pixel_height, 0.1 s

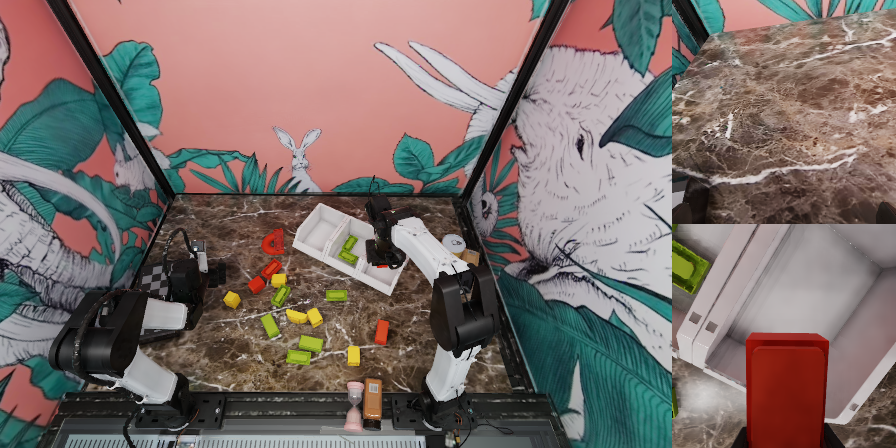R 141 760 480, 4 98 20, 100 -5 3, 31. L -397 805 504, -21 42 88, 97 20 14, 91. Camera 887, 1 77 63, 100 -1 0

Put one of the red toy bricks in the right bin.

R388258120497529493469 L204262081
